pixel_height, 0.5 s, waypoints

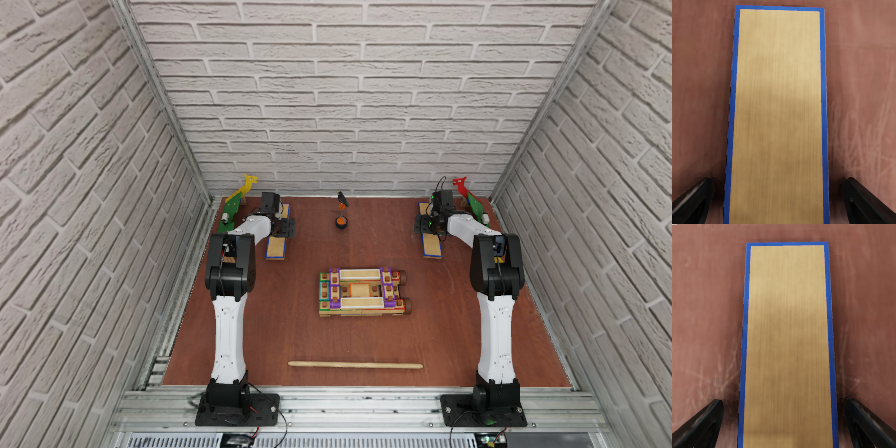R 352 885 707, 4 83 56, 100 2 -9, 89. L -210 889 696, -1 84 54, 100 1 0, 89. Camera 903, 0 78 63, 100 0 0

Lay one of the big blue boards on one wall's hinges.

R431227018500502497501 L278229016501500500441
